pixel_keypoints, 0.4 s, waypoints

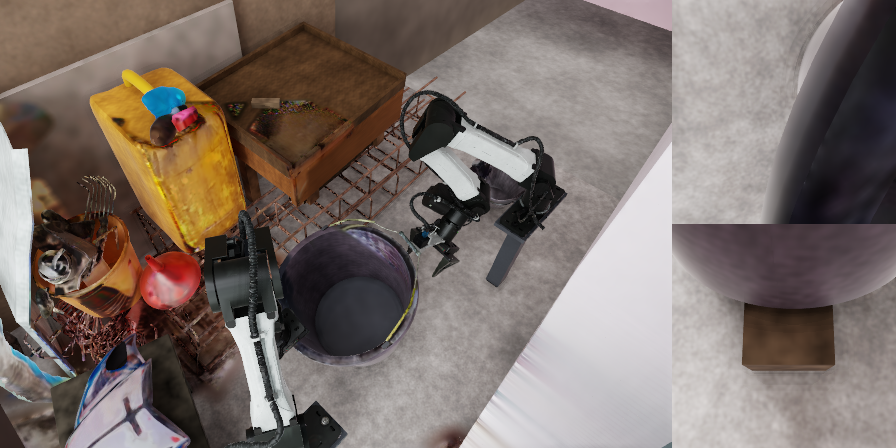R 238 103 1255, -50 79 35, -61 -61 51, 93. L -101 263 1042, 23 35 91, 73 -68 7, 55. Camera 1188, 0 -62 -78

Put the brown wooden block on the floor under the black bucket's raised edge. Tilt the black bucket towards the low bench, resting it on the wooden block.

R611505500602579498571536502 L425649426461640434433678435
